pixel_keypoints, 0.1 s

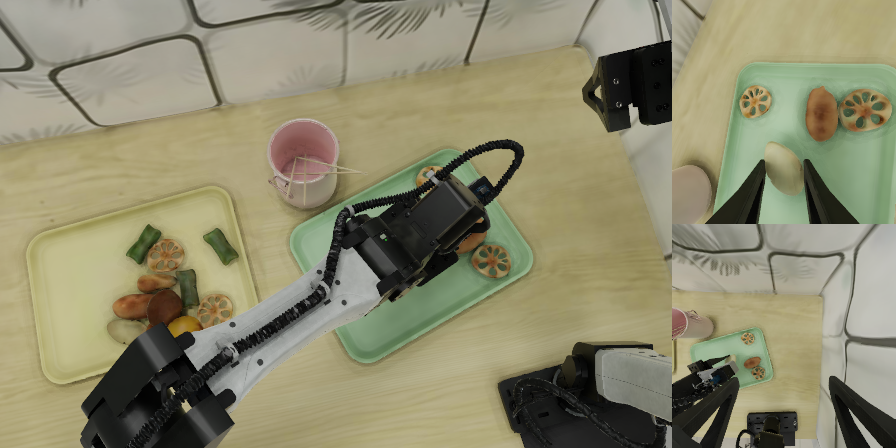R 301 -142 564, -10 -18 98, 97 -23 6, 94. L 122 8 776, 30 -15 94, 60 80 -7, 38. Camera 797, 0 -31 -95

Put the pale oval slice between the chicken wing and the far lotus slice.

R877274500743309499852270500 L587500508616509504595460505
